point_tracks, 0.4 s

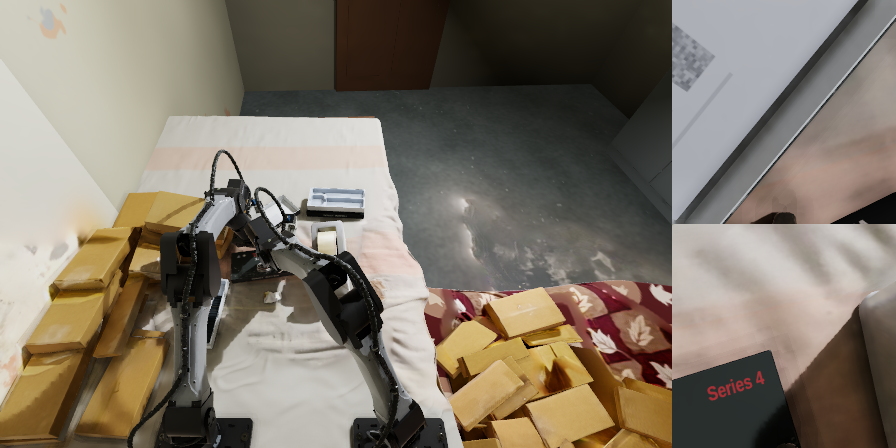R -126 92 966, 12 8 99, 99 7 -12, 0. L -225 68 1019, 31 53 79, 95 -14 -28, 0. Camera 849, 1 -63 -78
0: (281.5, 256.2, 0.847)
1: (289.6, 255.3, 0.967)
2: (296.3, 255.8, 0.965)
10: (242.6, 225.6, 0.924)
11: (266.1, 245.5, 1.017)
12: (260.4, 246.3, 1.022)

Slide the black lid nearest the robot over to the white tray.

0: (284.0, 258.5, 0.865)
1: (292.8, 258.6, 0.984)
2: (299.3, 259.0, 0.981)
10: (239.4, 225.6, 0.916)
11: (262.4, 245.8, 1.010)
12: (256.5, 246.5, 1.015)
